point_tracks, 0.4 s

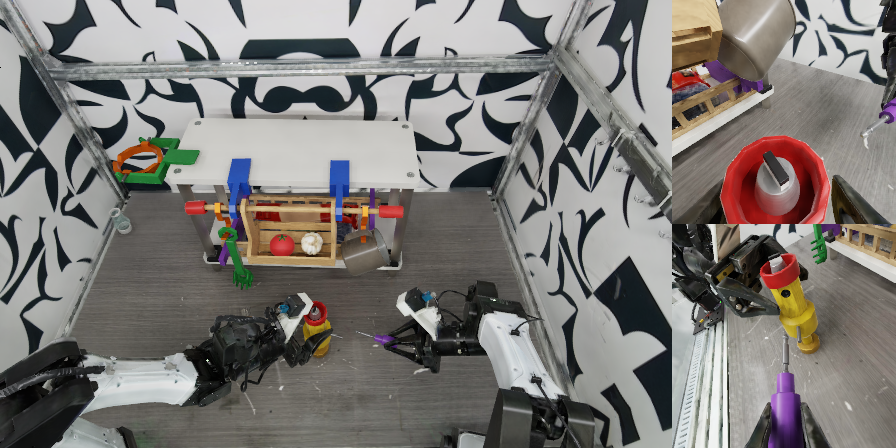R 107 226 766, -90 16 42, 30 -48 82, 20. L -40 191 801, 76 -29 58, 61 62 -50, 69. Camera 889, -1 -63 -77
0: (455.4, 339.4, 0.716)
1: (389.7, 349.5, 0.749)
2: (393.5, 334.5, 0.782)
10: (264.3, 347.0, 0.732)
11: (329.4, 336.0, 0.779)
12: (303.6, 303.3, 0.823)

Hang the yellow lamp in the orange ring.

0: (455.4, 339.7, 0.716)
1: (390.7, 345.9, 0.758)
2: (392.6, 338.3, 0.774)
10: (263.2, 349.7, 0.738)
11: (327.6, 339.4, 0.787)
12: (301.8, 307.3, 0.832)
